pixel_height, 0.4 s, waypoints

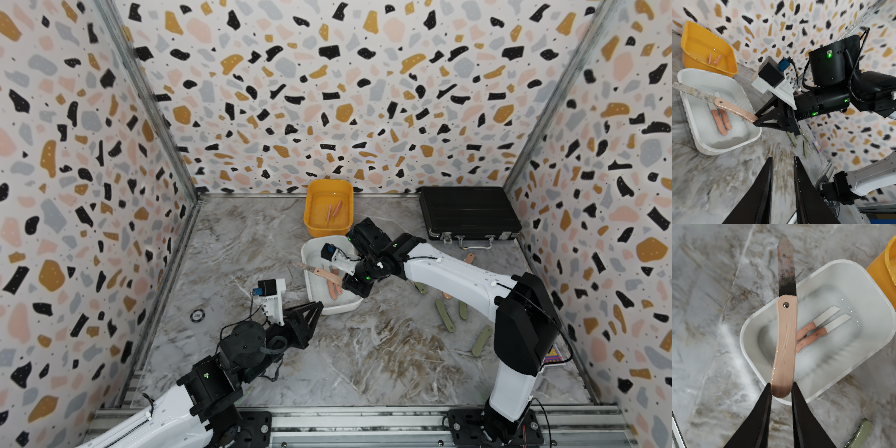R 37 741 430, -42 89 20, 41 -1 91, 21. L -39 650 317, 66 18 73, 60 -71 -37, 22. Camera 871, 1 76 65, 100 -1 0

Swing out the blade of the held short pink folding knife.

R347276124483580486479 L314303239505498493501
